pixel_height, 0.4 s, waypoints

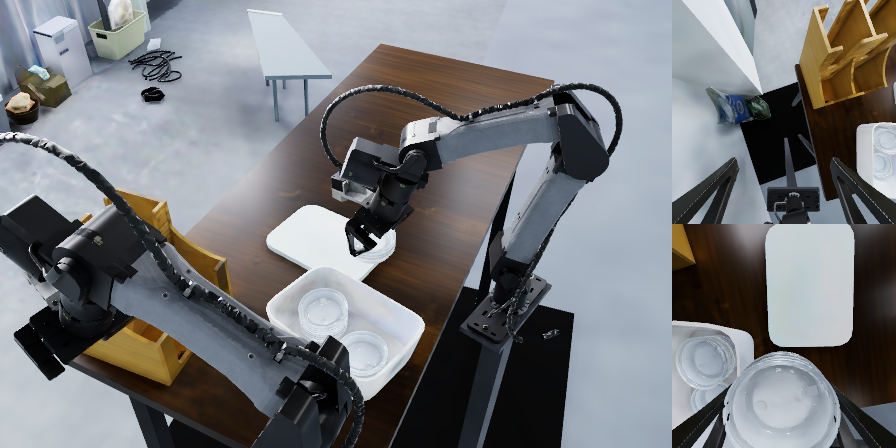R 62 804 893, -28 94 19, 61 2 79, 89. L -309 611 498, -38 87 32, 63 -1 78, 93. Camera 939, 0 65 76, 100 0 0

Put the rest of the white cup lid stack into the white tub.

R364306127502507499494 L083337328
